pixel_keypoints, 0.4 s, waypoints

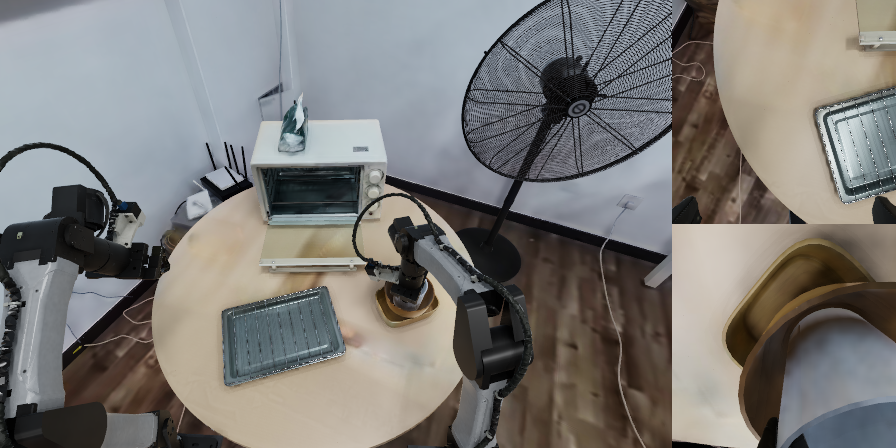R 183 192 863, 5 66 75, 47 -67 57, 7. L -399 88 686, 2 27 96, 100 0 -2, 93. Camera 873, -1 -70 -72

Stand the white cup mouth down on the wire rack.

R581552444570595459573586453 L285555530353559516305571533
